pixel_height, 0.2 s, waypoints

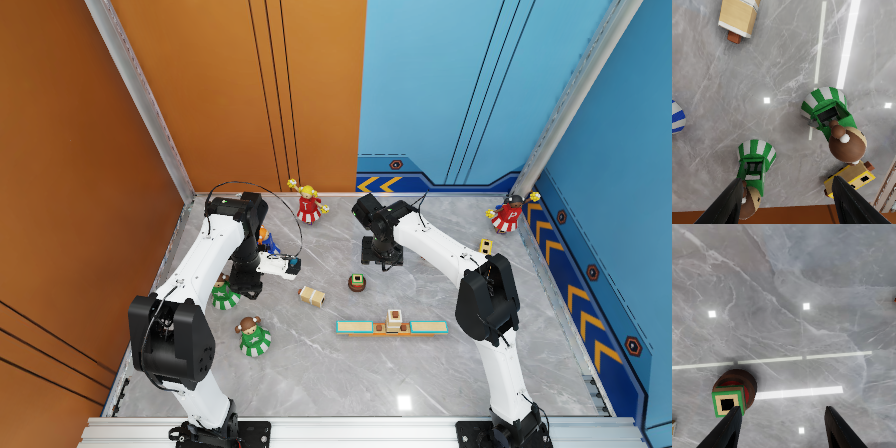R 123 789 532, 4 97 24, 100 -3 -7, 61. L -193 721 419, -1 100 -3, 1 -3 -100, 64. Camera 883, 0 77 64, 100 0 0

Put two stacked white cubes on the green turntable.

R393255108498502499501 L262280154501507512499
